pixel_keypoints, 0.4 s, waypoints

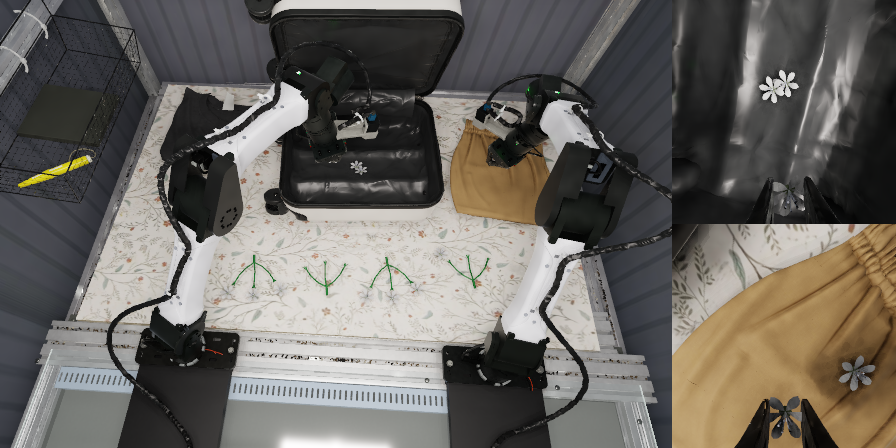R 382 -157 982, -17 22 96, 77 -58 27, 22. L -3 -156 910, 23 30 92, 24 90 -36, 21. Camera 862, 0 -47 -88

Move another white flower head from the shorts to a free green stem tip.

R674427436642452450655446443 L453408384472465395476443393
